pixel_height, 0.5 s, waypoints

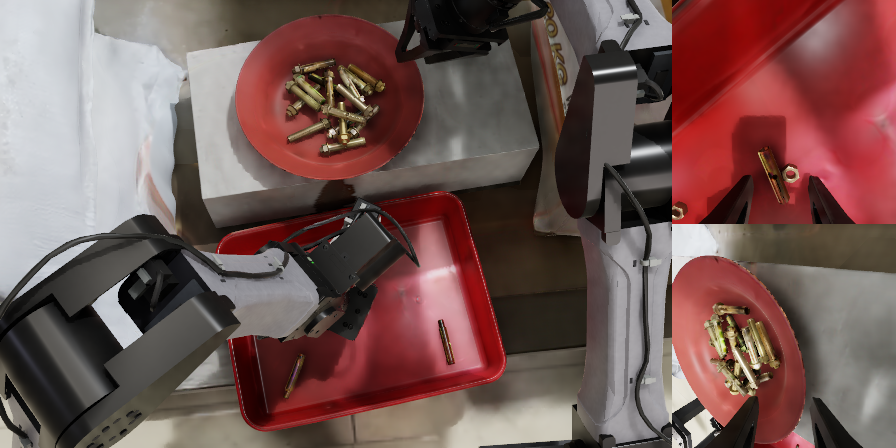R 86 735 479, -51 86 -2, 83 49 25, 38. L -11 881 232, 11 96 27, 90 2 -44, 41. Camera 907, -1 94 34, 100 1 0

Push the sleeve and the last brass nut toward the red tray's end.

R418053171500500500501 L335294021499504498499
